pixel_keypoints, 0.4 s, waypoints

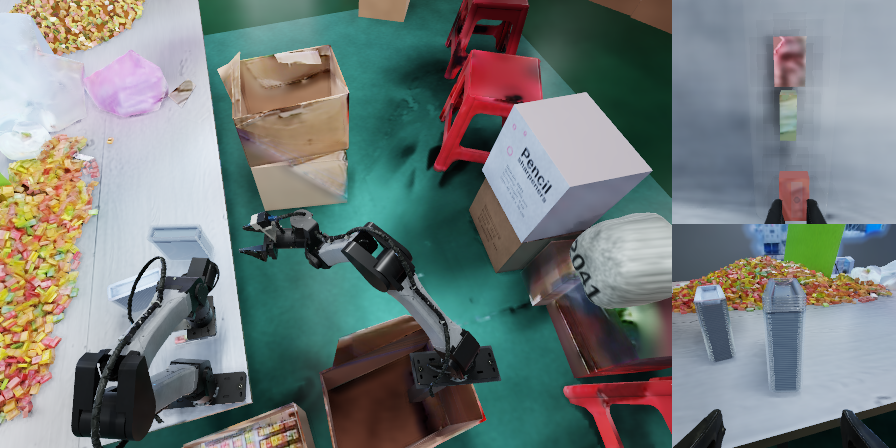R -252 42 1022, -100 2 4, 1 -84 54, 70. L -338 271 956, -14 55 82, -24 -83 51, 15. Camera 990, -2 -52 -86

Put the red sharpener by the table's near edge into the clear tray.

R453521500408546498412500502 L364633509372643512372671505
